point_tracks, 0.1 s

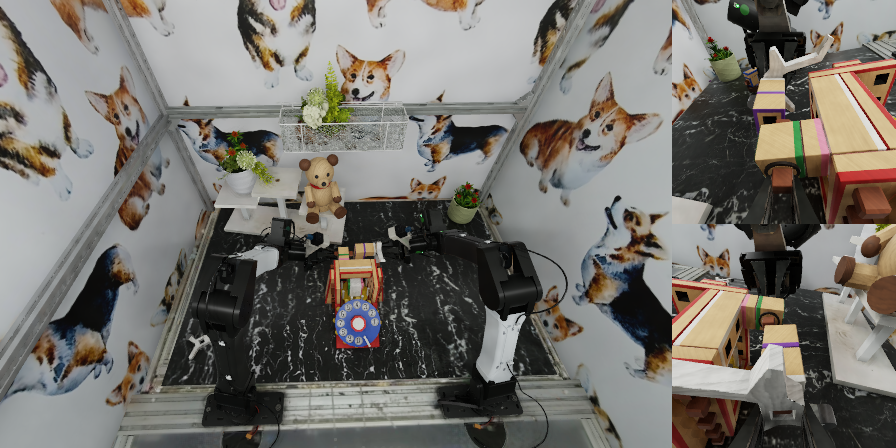R 140 82 915, -97 16 20, -3 -85 52, 26. L -8 96 899, 96 10 26, 5 86 -51, 12. Camera 884, 0 -65 -76
0: (418.1, 244.0, 0.891)
1: (380.5, 256.0, 0.903)
2: (378.9, 243.2, 0.927)
10: (295.2, 251.8, 0.868)
11: (333.5, 259.4, 0.891)
12: (333.1, 250.0, 0.907)

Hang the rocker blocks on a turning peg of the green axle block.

0: (418.5, 246.1, 0.880)
1: (379.9, 254.2, 0.901)
2: (379.3, 248.4, 0.911)
10: (295.2, 252.3, 0.867)
11: (333.5, 257.9, 0.893)
12: (333.2, 252.1, 0.903)
